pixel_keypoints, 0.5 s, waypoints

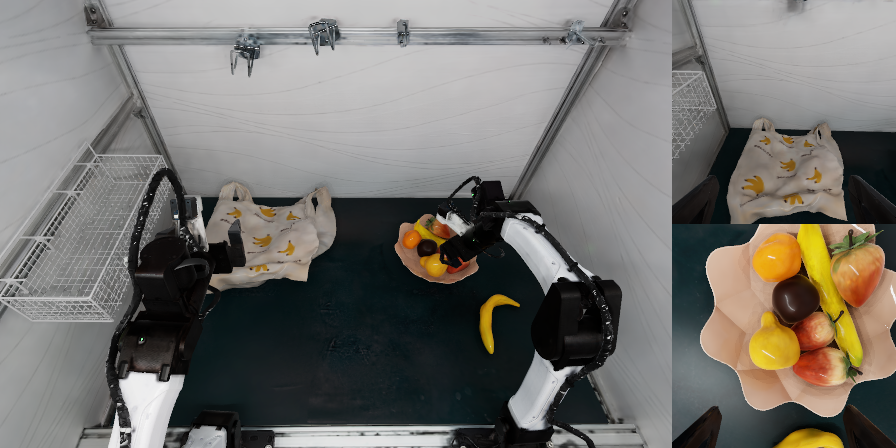R 315 73 929, -18 38 91, 83 -44 35, 86. L -230 6 652, -3 -63 78, 100 -2 2, 93. Camera 902, 1 -65 -76

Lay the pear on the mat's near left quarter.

R642517500601558495631526502 L355574489406501490343502490
